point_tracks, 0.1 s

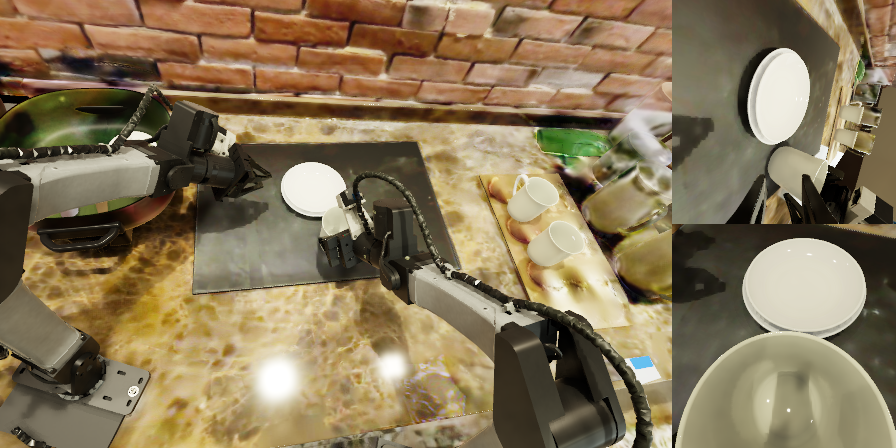R 12 19 745, -50 -23 84, 84 -36 40, 93. L -151 -91 714, 61 4 79, 68 -54 -49, 27. Camera 710, 18 -50 -85
0: (374.8, 249.2, 0.645)
1: (318.7, 243.3, 0.722)
2: (362.8, 223.5, 0.768)
10: (209.8, 169.8, 0.619)
11: (269.0, 172.5, 0.702)
12: (255.6, 186.5, 0.725)

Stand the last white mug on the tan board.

0: (374.8, 249.3, 0.645)
1: (318.6, 243.3, 0.722)
2: (362.8, 223.5, 0.768)
10: (209.8, 170.3, 0.620)
11: (268.7, 173.3, 0.704)
12: (255.3, 187.2, 0.727)
